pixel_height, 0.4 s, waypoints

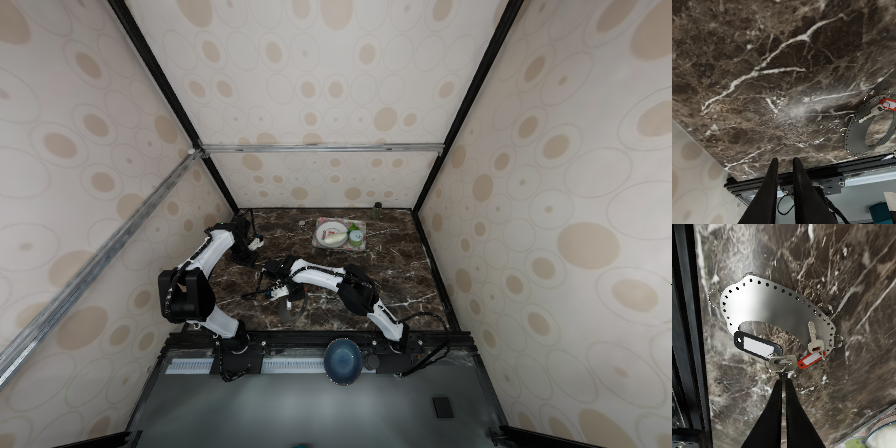R -163 827 299, -3 100 1, -28 -2 96, 6. L -370 768 403, 0 100 -2, 95 0 -32, 14. Camera 903, 0 77 64, 100 0 0

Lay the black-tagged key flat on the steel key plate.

R287298051500435496495 L251266135500500501501
